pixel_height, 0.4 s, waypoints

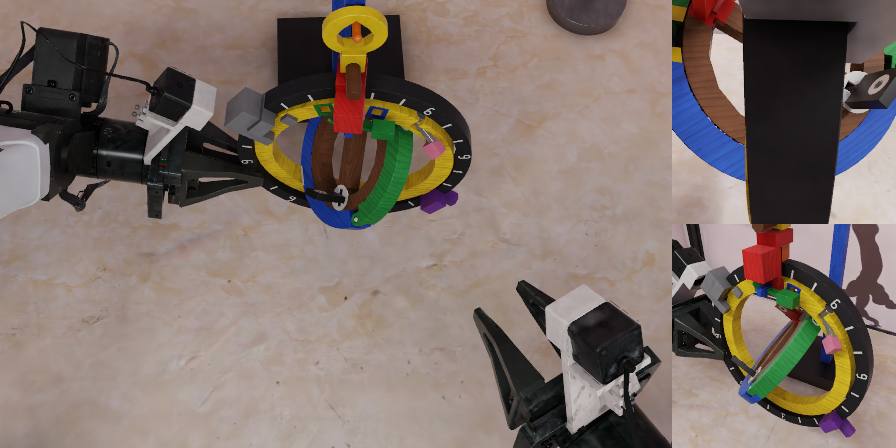R 125 551 160, -50 17 85, 86 -1 51, 36. L -81 685 343, 98 19 -6, -4 -9 -99, 16. Camera 845, 0 92 39, 100 0 0

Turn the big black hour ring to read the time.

R511315293500500500499 L245177160480494505484
